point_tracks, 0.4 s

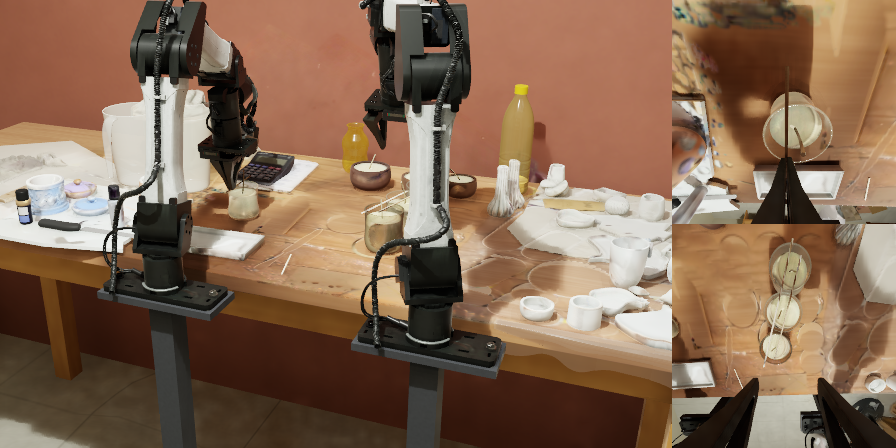R 113 -141 1377, 9 82 56, 92 15 -37, 60. L -209 -81 1556, 3 89 45, 94 13 -31, 1. Camera 602, 0 -92 -38
0: (396.7, 81.4, 1.310)
1: (379.0, 141.7, 1.392)
2: (421.7, 146.6, 1.362)
10: (226.0, 126.4, 1.502)
11: (236.2, 183.9, 1.553)
12: (226.6, 182.7, 1.560)

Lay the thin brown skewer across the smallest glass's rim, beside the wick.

0: (396.8, 81.5, 1.310)
1: (379.2, 141.8, 1.392)
2: (421.8, 146.7, 1.362)
10: (225.7, 125.3, 1.500)
11: (236.0, 182.7, 1.552)
12: (227.0, 181.6, 1.558)
